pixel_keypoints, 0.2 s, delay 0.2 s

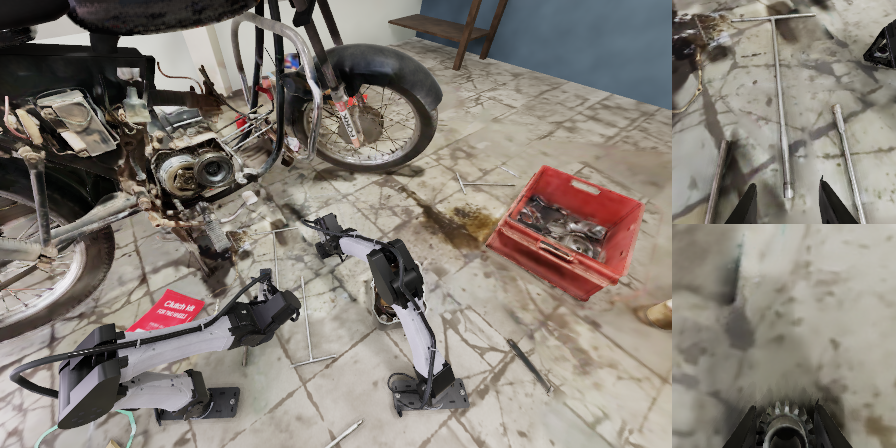R -44 99 1049, -28 20 94, 85 -39 34, 36. L -190 219 806, -9 -16 98, 99 -8 8, 39. Camera 872, 0 -65 -76

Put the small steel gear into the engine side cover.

R498521458489531468493528456 L431638500449606501427609500
